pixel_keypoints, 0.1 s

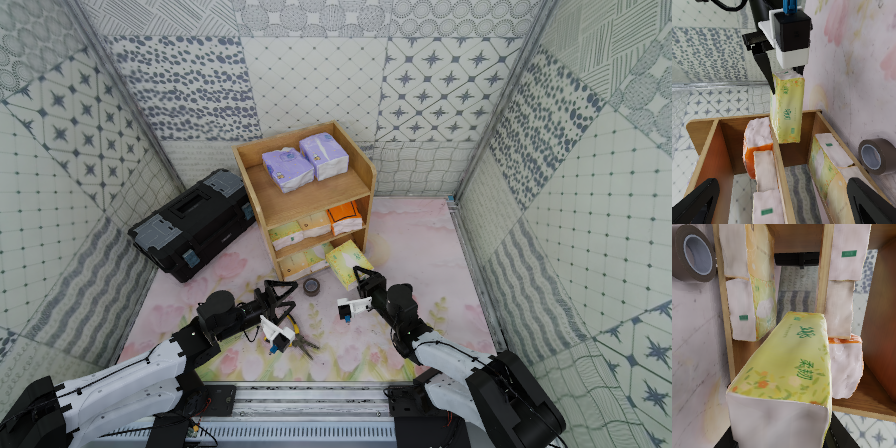R 64 150 823, -54 -50 68, -11 -75 -65, 43. L -116 188 737, 83 -28 48, -17 70 69, 91. Camera 881, 0 -63 -78

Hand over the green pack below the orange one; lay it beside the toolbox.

R545619455507589420507582452 L410635491455619491456586488
